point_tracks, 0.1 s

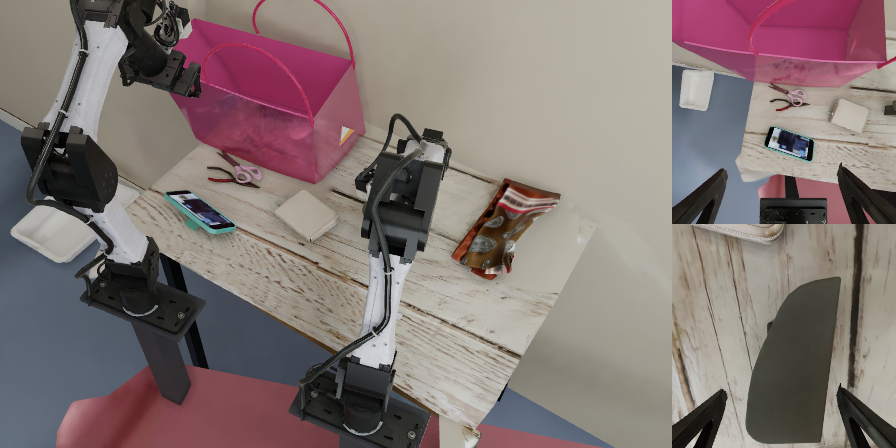R 118 14 1333, -22 52 82, 55 -63 55, 91. L -298 -254 1202, 20 25 95, 92 30 -27, 92. Camera 1064, 1 -66 -75
0: (412.7, 197.8, 1.234)
1: (380.2, 248.4, 1.302)
2: (407.5, 213.7, 1.363)
10: (142.3, 53.2, 1.089)
11: (199.7, 93.1, 1.188)
12: (147.9, 78.4, 1.217)

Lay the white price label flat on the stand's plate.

0: (412.8, 199.7, 1.238)
1: (380.2, 250.8, 1.304)
2: (407.5, 216.4, 1.367)
10: (142.3, 53.2, 1.089)
11: (199.7, 93.1, 1.187)
12: (147.9, 78.4, 1.217)
